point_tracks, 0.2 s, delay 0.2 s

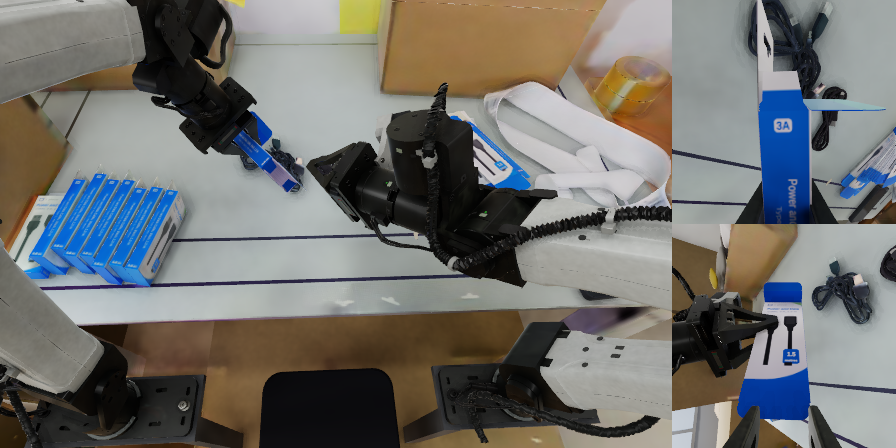R -19 -68 501, -70 -31 65, 46 50 73, 32. L -137 -123 581, 32 33 89, 70 -72 1, 22. Camera 554, 2 -55 -83
0: (392.6, 196.7, 0.423)
1: (312.2, 161.9, 0.482)
2: (331.0, 184.7, 0.520)
10: (199.0, 97.2, 0.475)
11: (258.2, 136.1, 0.581)
12: (239.4, 155.2, 0.581)

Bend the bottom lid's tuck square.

0: (389.1, 176.4, 0.432)
1: (299.0, 165.7, 0.482)
2: (318.9, 187.1, 0.519)
10: (199.0, 97.2, 0.475)
11: (257.6, 136.7, 0.581)
12: (240.0, 154.6, 0.581)
